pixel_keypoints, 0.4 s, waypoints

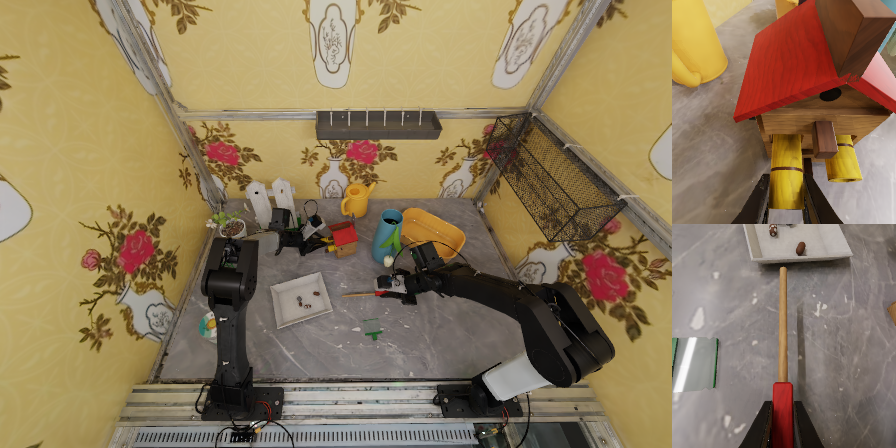R 150 216 784, -69 40 61, -7 -87 49, 13. L -50 64 923, 83 10 55, 32 72 -61, 21. Camera 802, -1 -64 -77

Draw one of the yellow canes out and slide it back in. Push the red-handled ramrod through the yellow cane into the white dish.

R581588499548607503546597495 L461520503490526510489520496
